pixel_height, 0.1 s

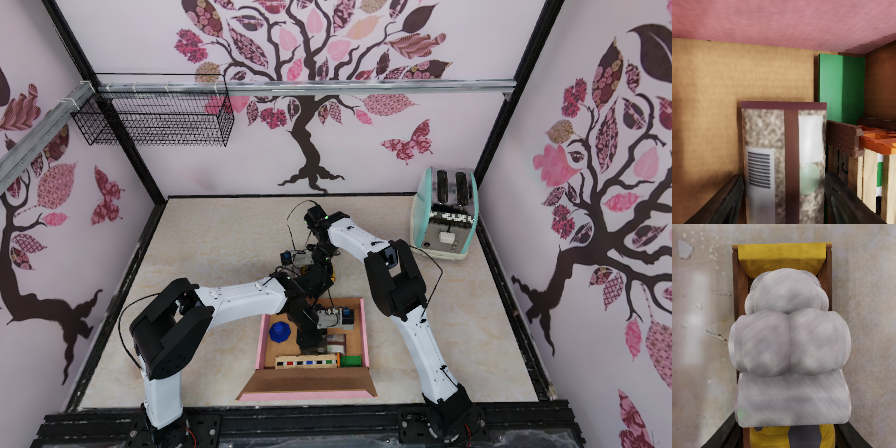R -76 864 541, -37 92 -8, -20 0 98, 53. L -31 856 333, 38 91 -18, 3 -21 -98, 60. Camera 879, 0 76 65, 100 0 0

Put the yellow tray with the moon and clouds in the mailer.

R310274020501500500494 L323331063502500499501
